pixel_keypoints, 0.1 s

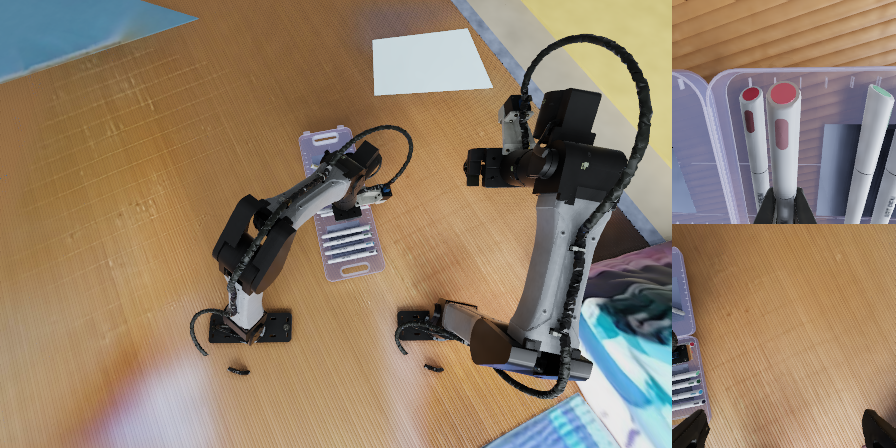R 294 -107 640, 0 -18 98, 100 -2 -1, 93. L 23 -37 893, 3 26 97, 20 95 -26, 11. Camera 878, 0 -30 -95

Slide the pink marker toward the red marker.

R690417500 L507460532507492527506480525
